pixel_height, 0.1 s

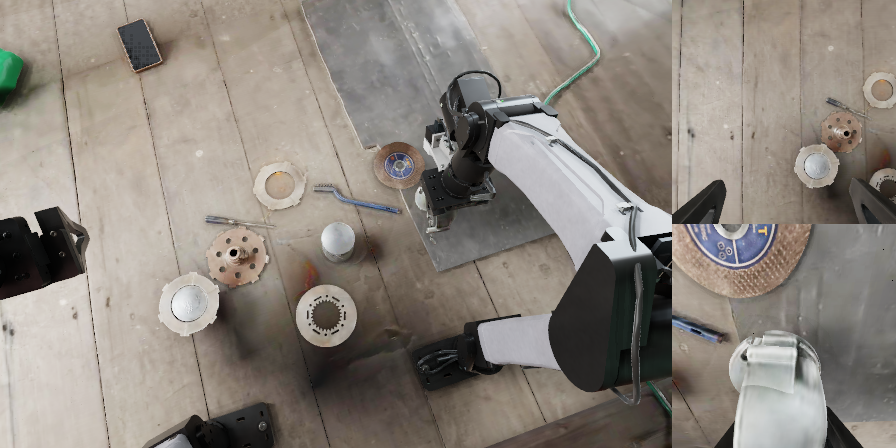R 191 625 233, 0 100 -3, 97 1 24, 47. L -327 398 97, -14 89 43, 95 0 31, 92. Camera 688, 0 95 30, 100 0 0

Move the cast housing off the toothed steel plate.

R458179072502493499495 L035249290
